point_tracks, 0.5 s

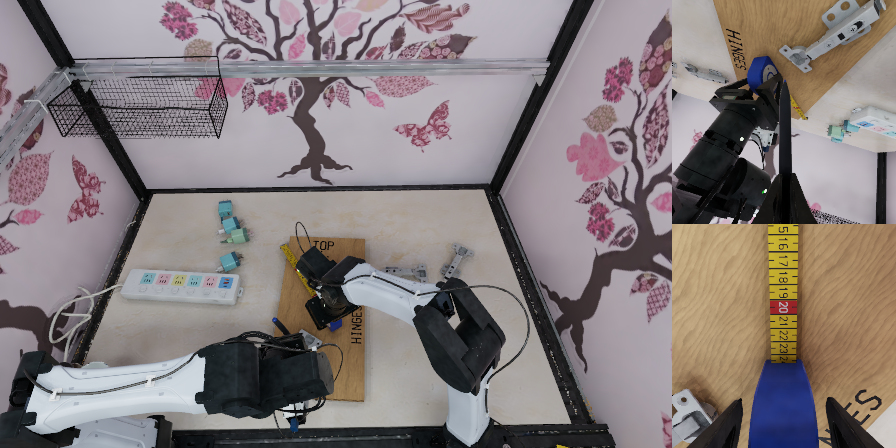R -16 217 898, -12 47 88, 86 -40 33, 62. L -84 221 694, 12 -9 99, -95 27 14, 8. Camera 883, -1 -63 -77
0: (335.2, 299.0, 0.793)
1: (314.9, 321.5, 0.885)
2: (343.9, 305.5, 0.912)
10: (272.6, 373.4, 0.576)
11: (284.0, 343.6, 0.696)
12: (298.0, 340.2, 0.692)

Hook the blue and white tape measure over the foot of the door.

0: (342.9, 283.1, 0.699)
1: (319.1, 310.1, 0.791)
2: (351.2, 292.4, 0.818)
10: (272.6, 373.4, 0.576)
11: (286.0, 343.2, 0.696)
12: (296.0, 340.8, 0.693)
